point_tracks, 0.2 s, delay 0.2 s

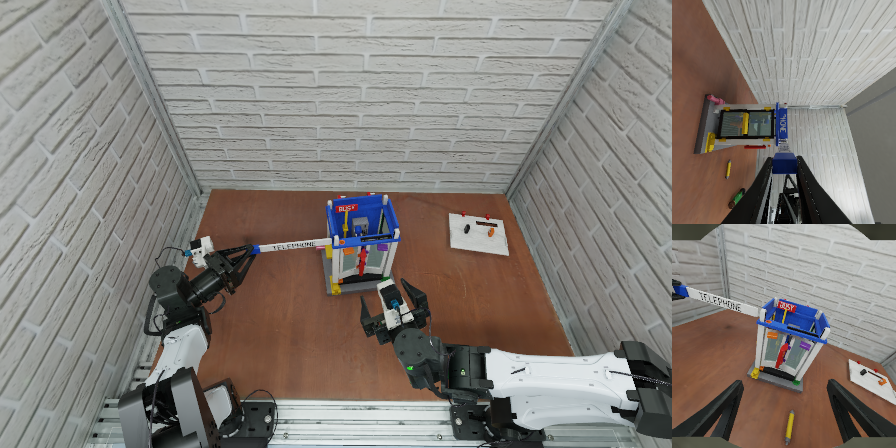R 103 148 708, -28 -63 73, 93 -38 3, 88. L -204 68 774, 68 -57 46, 1 -62 -79, 21. Camera 897, 1 -62 -78
0: (408.9, 343.2, 0.621)
1: (361.1, 303.1, 0.707)
2: (407.5, 283.7, 0.710)
10: (204.5, 286.6, 0.720)
11: (247.1, 248.0, 0.758)
12: (250.6, 257.7, 0.791)

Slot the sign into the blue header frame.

0: (414.0, 351.5, 0.615)
1: (369.9, 311.1, 0.714)
2: (413.8, 286.6, 0.691)
10: (205.7, 288.0, 0.723)
11: (248.1, 250.5, 0.768)
12: (250.6, 257.6, 0.791)
